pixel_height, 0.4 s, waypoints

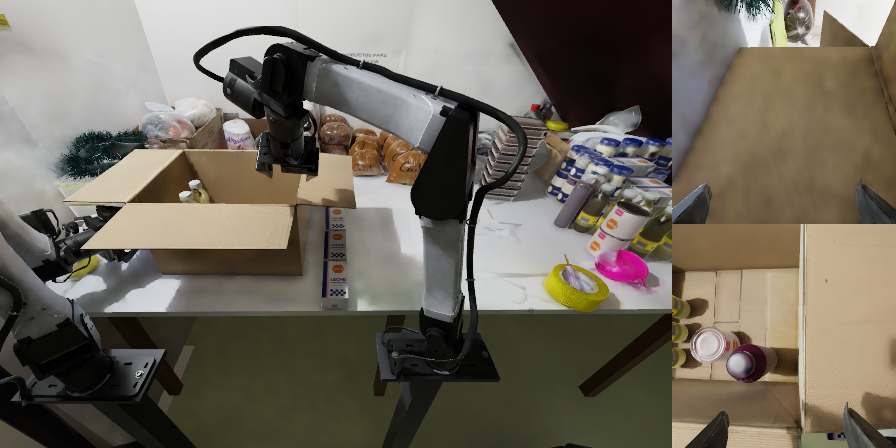R -94 275 531, -9 85 51, 100 9 4, 69. L -496 440 564, 49 16 85, 9 -99 13, 91. Camera 557, 1 60 80, 100 -1 0

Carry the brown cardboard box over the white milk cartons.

R296172280510504490501 L139229107496498498501
